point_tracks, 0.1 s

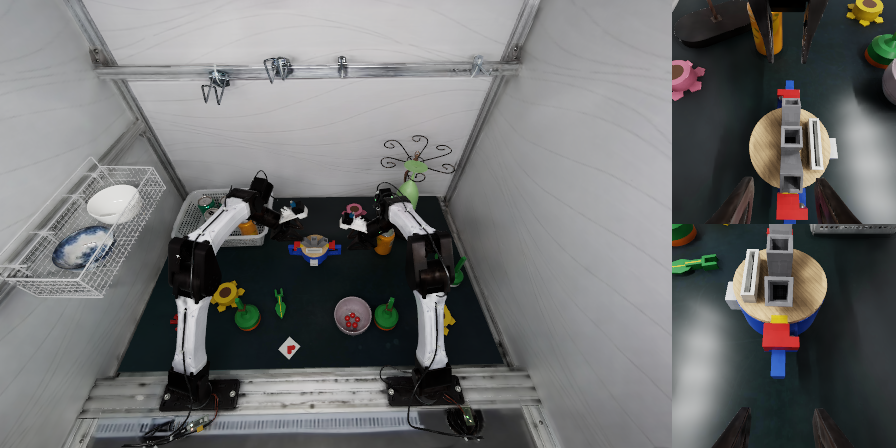R 52 64 963, -72 46 53, 1 -75 66, 42. L -123 30 926, 76 41 50, 0 77 -64, 42. Camera 882, 0 -65 -76
0: (378.1, 226.7, 0.899)
1: (351.1, 249.2, 0.942)
2: (350.7, 235.2, 0.983)
10: (268.4, 217.7, 0.866)
11: (299.0, 240.2, 0.906)
12: (300.5, 225.7, 0.946)

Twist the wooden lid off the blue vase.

0: (377.8, 226.7, 0.899)
1: (350.9, 249.1, 0.942)
2: (350.4, 235.1, 0.983)
10: (268.5, 217.7, 0.865)
11: (299.1, 240.3, 0.904)
12: (300.7, 225.8, 0.944)
